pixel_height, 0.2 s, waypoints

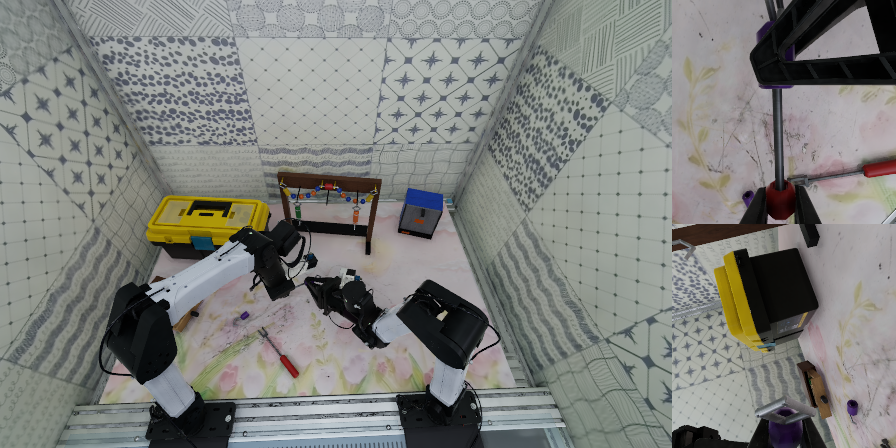R -61 756 407, -77 20 61, 1 96 -29, 16. L -133 739 372, 13 99 7, 50 -1 -87, 17. Camera 876, 1 77 64, 100 -2 0

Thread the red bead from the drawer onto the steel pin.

R310283120500500500485 L288289136500498500486
